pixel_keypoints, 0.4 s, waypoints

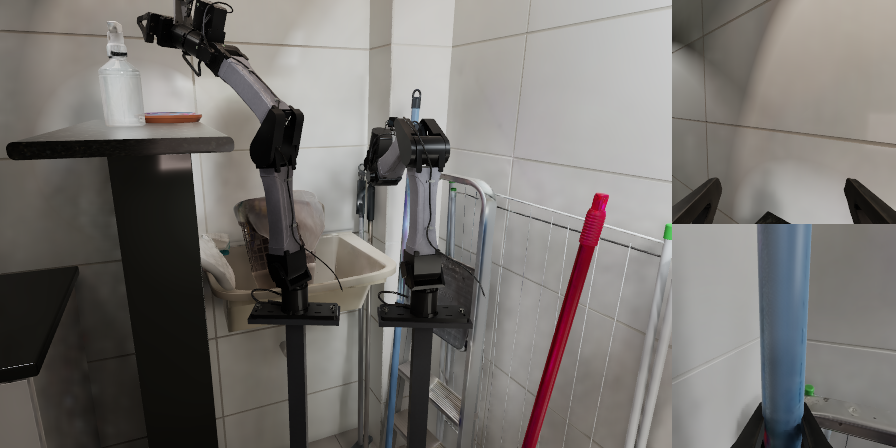R 237 -231 1371, 72 -33 61, 69 18 -71, 21. L -444 -500 1106, -76 -50 42, 57 -21 79, 92. Camera 476, 0 -97 -26

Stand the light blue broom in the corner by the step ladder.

R551413504574397498578398508 L354226500344208503302197497
